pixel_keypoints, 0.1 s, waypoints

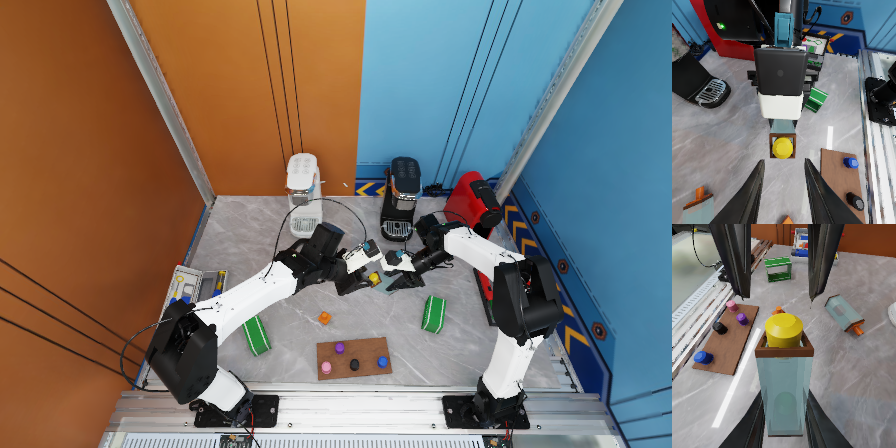R 146 166 850, -76 55 34, -25 -74 62, 36. L 78 138 785, 75 26 61, 26 73 -63, 41. Camera 877, 0 -64 -76

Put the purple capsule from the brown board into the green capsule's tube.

R587555500553592514550583487 L496568507534596503527563509
